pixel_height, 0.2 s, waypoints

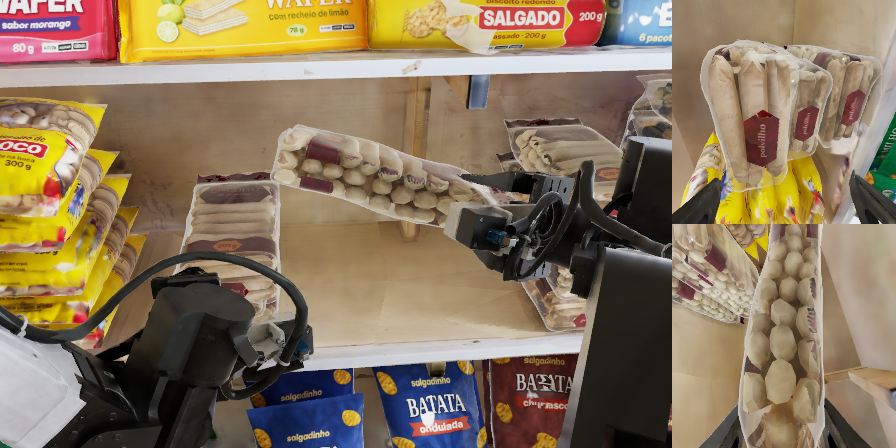R 137 308 540, -69 10 71, 18 -94 30, 50. L -145 416 495, -11 25 96, 6 97 -25, 90. Camera 534, 0 52 85, 100 0 0

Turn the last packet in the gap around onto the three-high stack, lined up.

R468205226500500500494 L211310134499504480501
